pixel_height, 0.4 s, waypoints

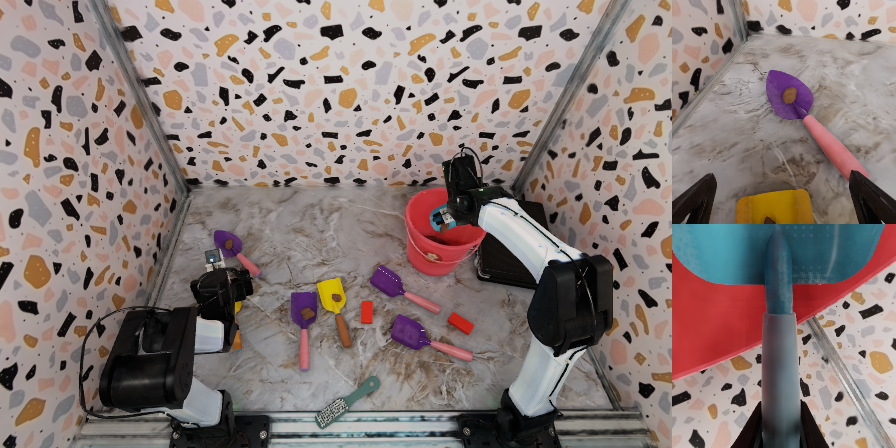R 386 634 616, 64 51 57, -35 -47 81, 23. L -294 791 491, -25 43 87, 96 1 27, 93. Camera 871, 0 76 65, 100 0 0

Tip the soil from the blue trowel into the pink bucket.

R484202224505503474477 L224275080
